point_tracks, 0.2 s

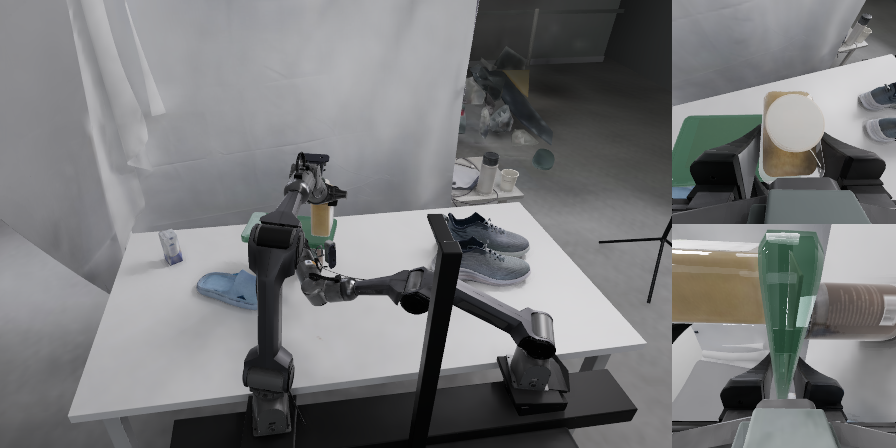R -120 46 1363, -32 -53 78, -1 83 56, 22. L -39 -68 1332, 15 21 97, 98 9 -17, 54. Camera 932, 0 -83 -56
0: (305.4, 265.4, 1.270)
1: (293.7, 234.2, 1.352)
2: (294.2, 246.1, 1.375)
10: (313.8, 187.5, 1.216)
11: (335.1, 200.7, 1.325)
12: (309.0, 198.4, 1.338)

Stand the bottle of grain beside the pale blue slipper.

0: (305.4, 265.4, 1.269)
1: (293.7, 235.5, 1.354)
2: (294.1, 244.8, 1.373)
10: (313.7, 182.3, 1.207)
11: (333.3, 195.4, 1.318)
12: (310.8, 193.4, 1.329)
